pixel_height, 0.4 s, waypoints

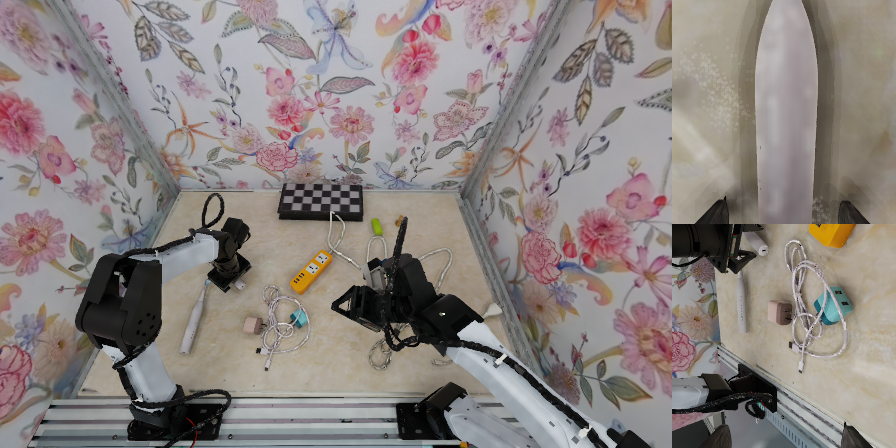R 21 606 246, -77 60 20, 62 79 0, 55. L -314 782 415, -17 98 13, 58 -1 82, 56. Camera 796, 0 77 63, 100 -1 0

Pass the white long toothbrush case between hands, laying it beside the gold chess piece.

R344311190500500500501 L233280009498501500444
